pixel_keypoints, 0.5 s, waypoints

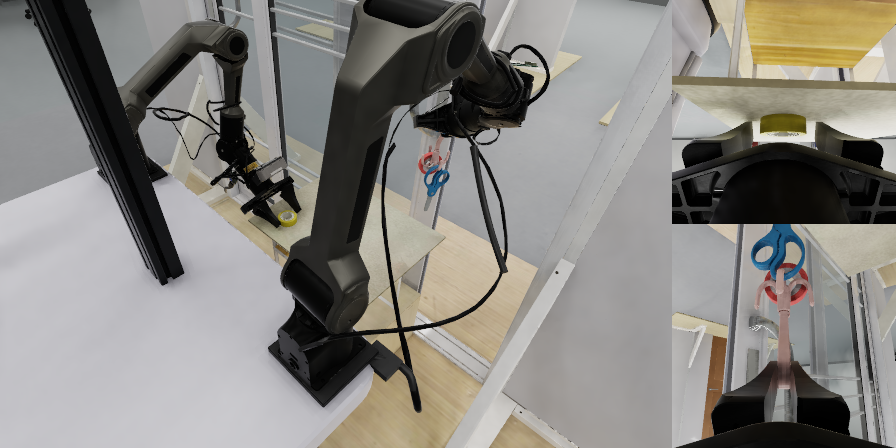R 207 -185 774, -8 -11 99, -100 6 -8, 10. L -124 -22 1034, 63 77 -1, 64 -51 58, 67. Camera 1276, 1 -75 -66

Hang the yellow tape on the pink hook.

R635340500614354499604354500 L421432500459478492443496507
